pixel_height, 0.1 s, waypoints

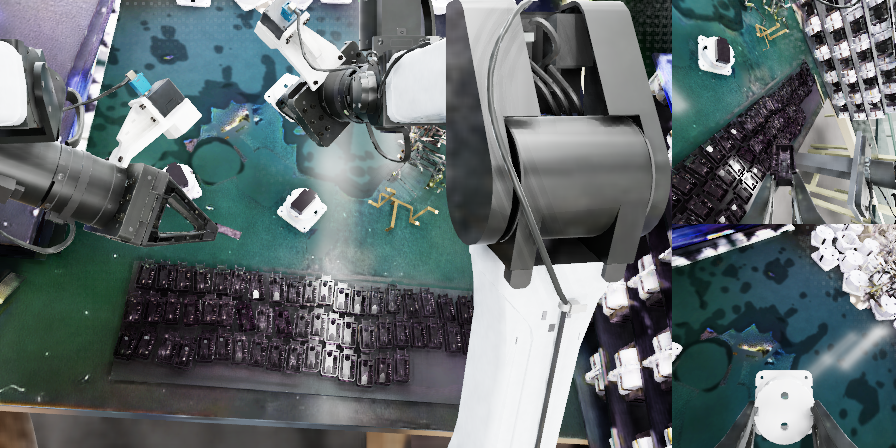R 36 605 511, -48 70 52, 61 -16 78, 41. L -52 564 302, 84 54 0, 48 -75 -45, 14. Camera 699, 12 86 49, 99 -13 0

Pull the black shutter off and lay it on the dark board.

R303118058473513493493 L196266123529519503486
